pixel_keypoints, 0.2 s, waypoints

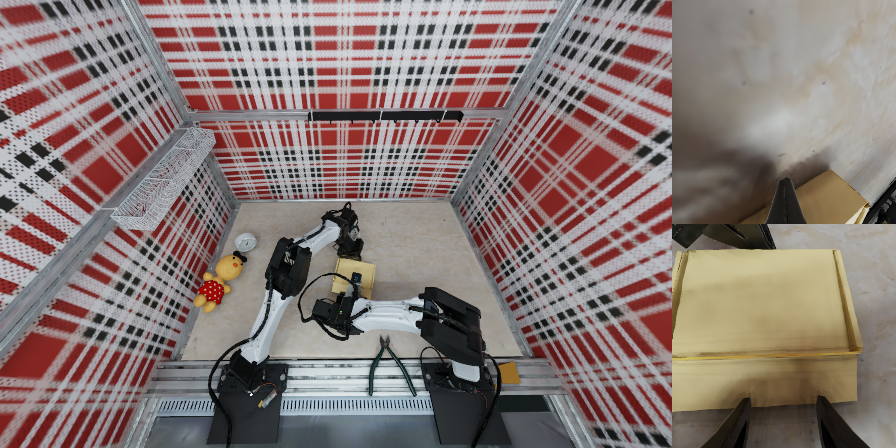R 66 263 767, 21 -9 97, 96 18 -19, 50. L 96 143 888, 52 62 58, 82 -19 -53, 0. Camera 799, -1 -64 -77

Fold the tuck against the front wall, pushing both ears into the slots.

R512631497506602498528610498 L510525485526549486522550486
